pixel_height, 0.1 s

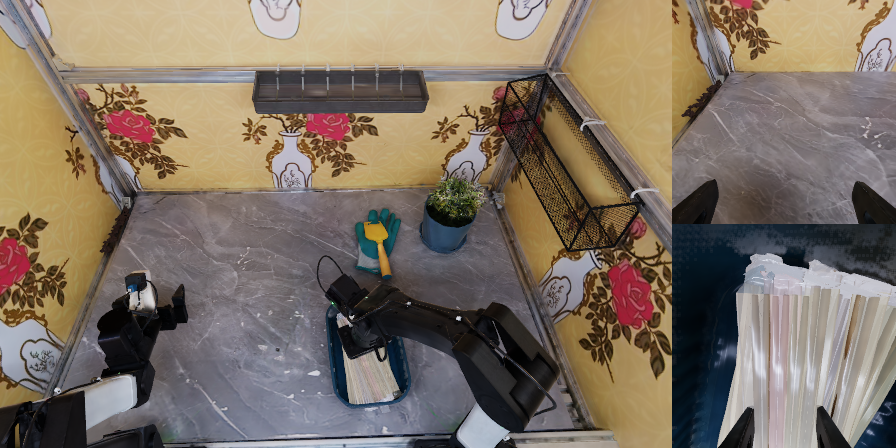R 59 854 344, -6 99 13, 92 0 39, 39. L -397 768 434, -9 27 96, 100 3 9, 92. Camera 882, 0 77 64, 100 0 0

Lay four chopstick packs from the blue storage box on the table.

R361342048499500500499 L160291115
